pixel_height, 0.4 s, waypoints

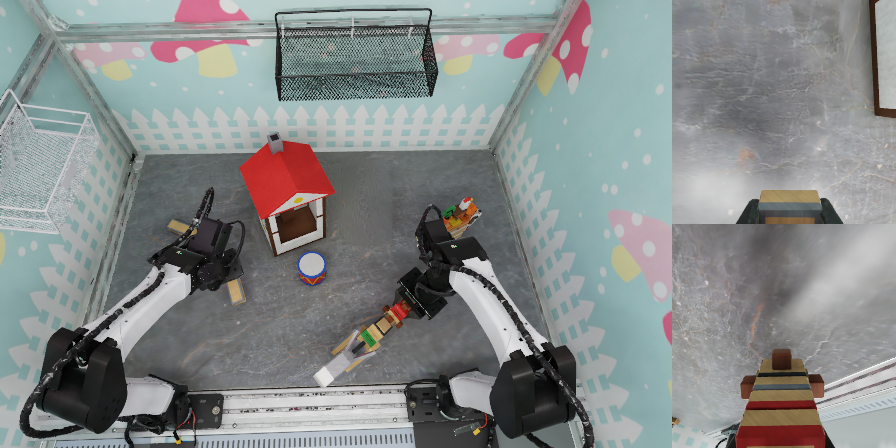R 162 862 293, -36 93 -11, 63 16 -76, 31. L -244 897 399, 7 92 38, 92 -20 32, 31. Camera 986, 1 86 51, 100 -2 0

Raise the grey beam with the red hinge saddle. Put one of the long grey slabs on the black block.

R378302134511448523469 L261282120526552485469
